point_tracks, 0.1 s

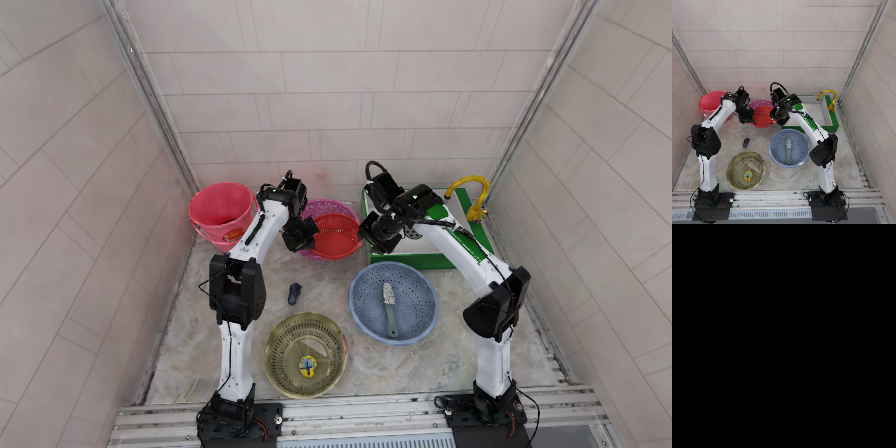R 84 54 829, -34 42 84, -75 -66 2, 40. L -73 70 933, 35 53 77, -84 54 2, 3. Camera 909, 1 -65 -76
0: (388.0, 225.5, 0.729)
1: (374.9, 251.1, 0.829)
2: (358.4, 236.7, 0.830)
10: (294.3, 226.3, 0.840)
11: (309.1, 248.7, 0.933)
12: (315.4, 244.7, 0.933)

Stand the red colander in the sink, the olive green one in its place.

0: (381.7, 225.7, 0.760)
1: (369.5, 249.1, 0.862)
2: (355.0, 234.4, 0.865)
10: (294.1, 225.0, 0.826)
11: (309.5, 246.0, 0.922)
12: (315.0, 242.5, 0.921)
